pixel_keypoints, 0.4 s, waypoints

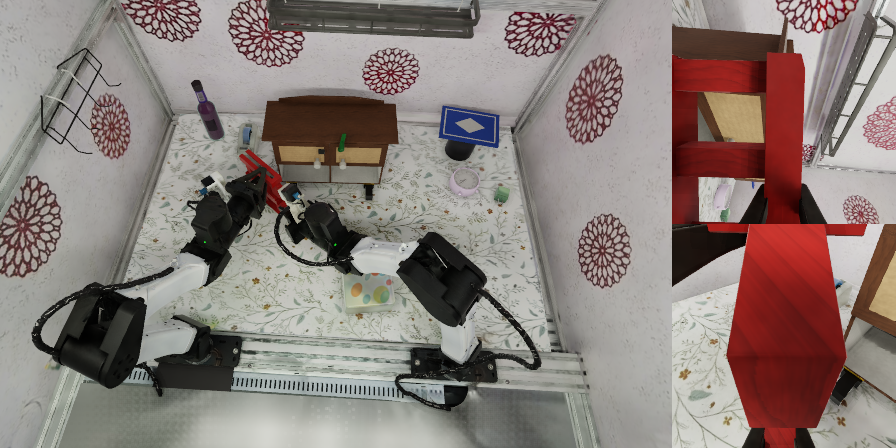R -127 -39 929, -68 -44 59, 70 -62 35, 14. L -172 -115 858, 41 -79 46, -2 -51 -86, 18. Camera 935, 1 -46 -89

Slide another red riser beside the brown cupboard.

R485515493450487495458477492 L400487500426422506429431493
